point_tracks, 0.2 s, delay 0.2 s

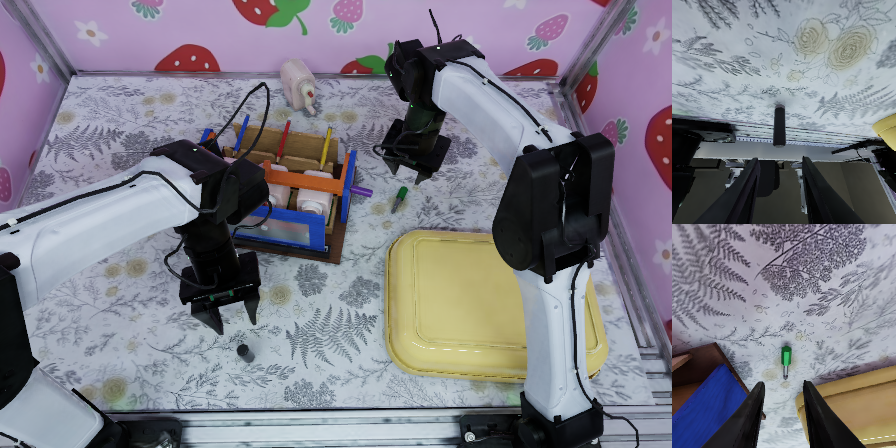R 131 -94 759, -3 45 89, 90 40 -18, 38. L -144 138 596, 12 83 54, 96 -23 14, 41. Camera 696, 3 -47 -88
0: (421.4, 129.5, 0.652)
1: (392.9, 166.5, 0.764)
2: (422.5, 178.7, 0.754)
10: (212.7, 253.8, 0.532)
11: (257.1, 314.5, 0.601)
12: (214.5, 325.6, 0.592)

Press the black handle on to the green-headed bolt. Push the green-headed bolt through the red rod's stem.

0: (417.9, 141.3, 0.673)
1: (390.8, 175.7, 0.785)
2: (419.6, 187.6, 0.775)
10: (216.2, 272.6, 0.542)
11: (260.0, 329.9, 0.611)
12: (217.6, 341.1, 0.603)
